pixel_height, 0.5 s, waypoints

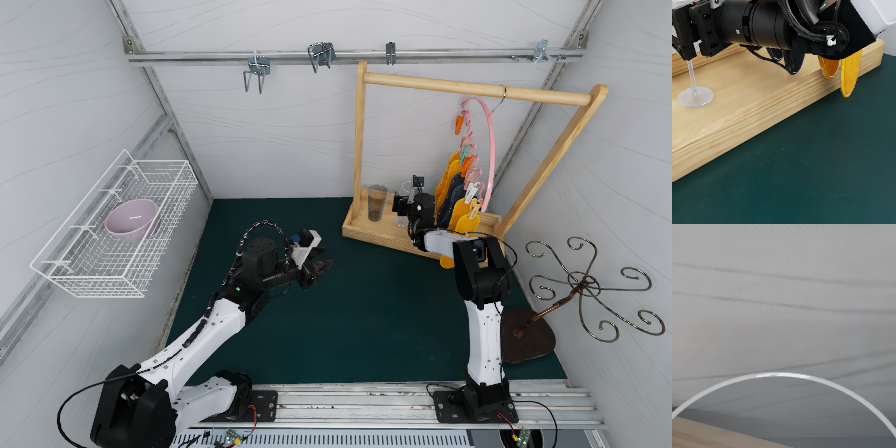R 255 713 762, 0 17 99, 100 1 0, 85. L -34 616 423, 83 24 51, 53 -2 -85, 45. Camera 866, -1 75 66, 100 1 0

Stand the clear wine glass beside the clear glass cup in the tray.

R411203160495500499501 L326257250500500500501
